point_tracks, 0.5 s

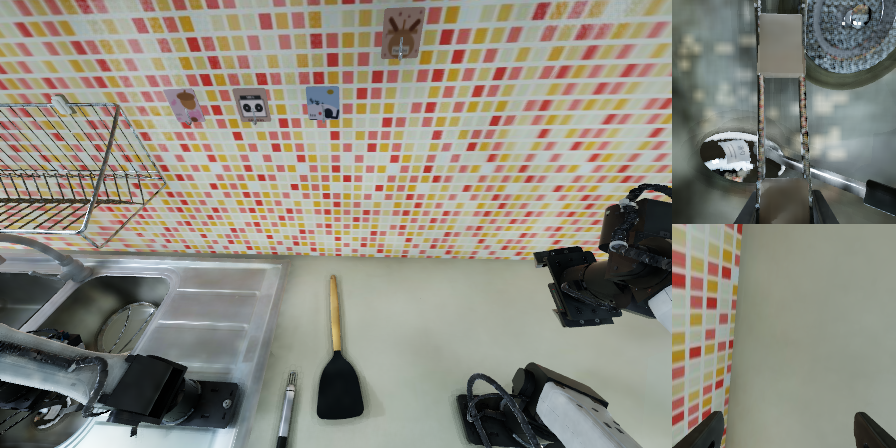R 418 123 452, 27 30 91, 10 93 -34, 80. L -661 408 546, 2 75 66, 100 4 -7, 29. Camera 565, -3 -73 -68
0: (597.4, 283.1, 0.343)
1: (540.6, 262.0, 0.469)
2: (562.1, 314.9, 0.435)
10: (5.9, 382.2, 0.467)
11: (63.9, 399.0, 0.544)
12: (44.9, 397.0, 0.548)

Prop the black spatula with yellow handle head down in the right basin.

10: (-10.4, 374.4, 0.442)
11: (53.5, 392.6, 0.520)
12: (34.0, 390.9, 0.523)
